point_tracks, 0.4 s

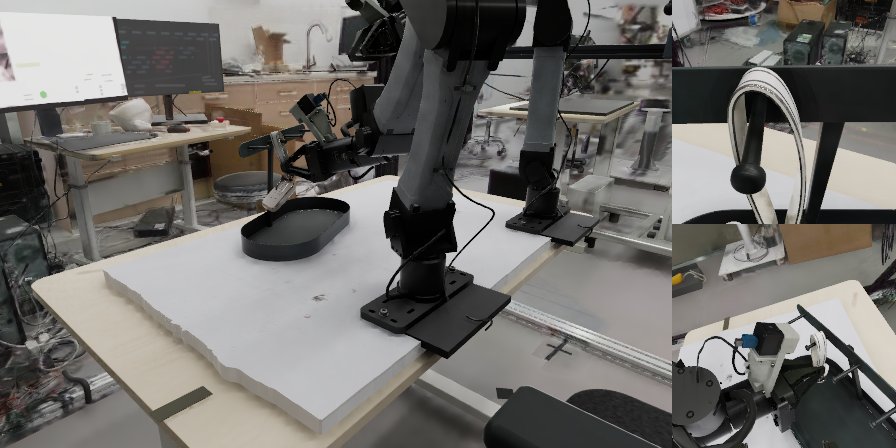R 45 -333 895, -65 57 -49, -61 -1 80, 33. L -89 -107 853, -90 13 43, 37 -33 87, 11. Camera 327, 0 -94 -34
0: (395.4, 30.7, 0.955)
1: (368.2, 49.3, 0.874)
2: (350.5, 57.2, 0.917)
10: (346.7, 153.7, 0.802)
11: (292.0, 164.4, 0.866)
12: (284.4, 167.9, 0.840)

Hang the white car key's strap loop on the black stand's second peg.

0: (395.3, 30.9, 0.955)
1: (368.3, 49.3, 0.874)
2: (350.3, 57.4, 0.917)
10: (347.4, 158.3, 0.801)
11: (291.2, 170.1, 0.861)
12: (286.3, 172.2, 0.843)
